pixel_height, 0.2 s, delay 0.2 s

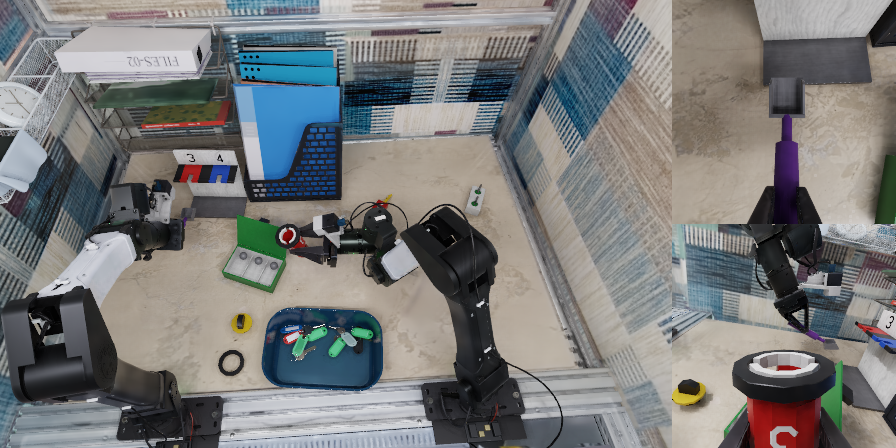R -91 747 460, -100 -5 -4, -3 -18 98, 40. L -377 780 507, 3 81 59, 100 0 -5, 15. Camera 889, 0 83 56, 100 0 0

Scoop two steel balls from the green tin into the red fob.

R296242141500500500460 L207262119451526508485
